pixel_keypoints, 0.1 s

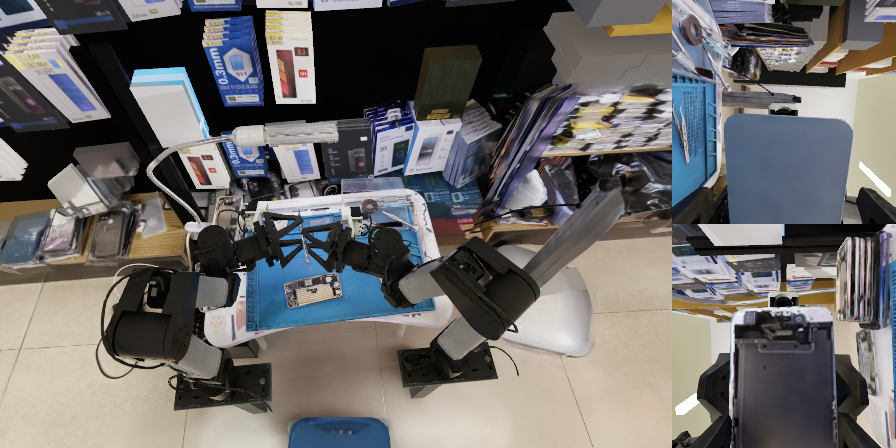R -60 35 843, -94 -28 19, 1 53 84, 66. L -83 18 853, 92 -34 19, -2 -54 -84, 92. Camera 920, -2 -51 -86

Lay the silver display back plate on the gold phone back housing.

R525548500472510504474537497 L411535499460486498466525499
